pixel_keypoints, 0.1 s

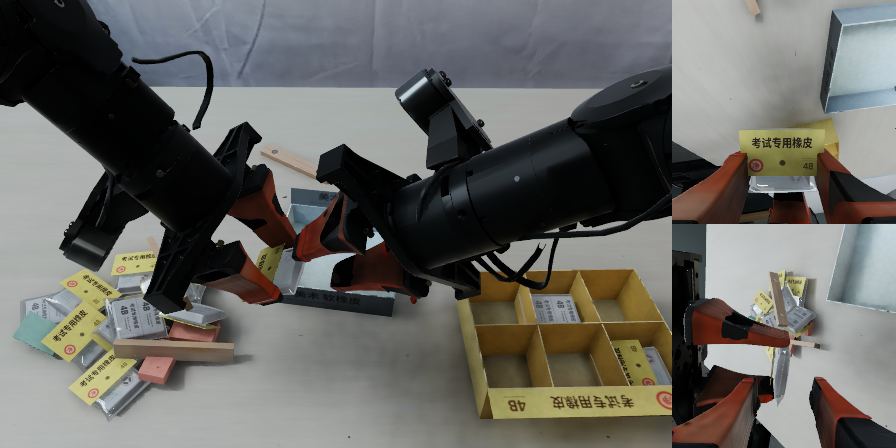R -4 25 437, -76 30 57, 64 52 57, 39. L -50 32 457, 58 61 53, 23 -75 62, 45. Camera 476, -1 -71 -71

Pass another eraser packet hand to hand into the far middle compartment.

R636467494463510494519573500 L331390466454531442446563502
